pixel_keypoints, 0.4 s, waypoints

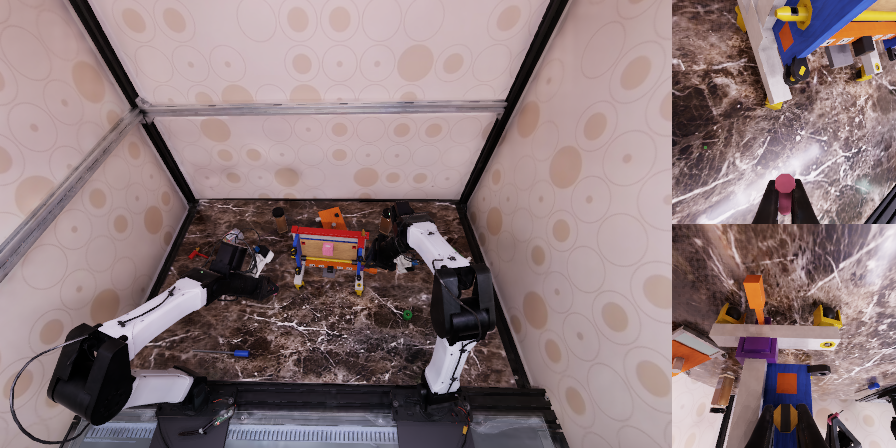R 104 119 893, -52 47 71, -13 78 -61, 14. L -186 192 851, 56 27 79, 81 2 -58, 11. Camera 885, -1 -64 -77

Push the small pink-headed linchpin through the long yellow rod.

R559533500533552497533562503 L406574529446576507443572503
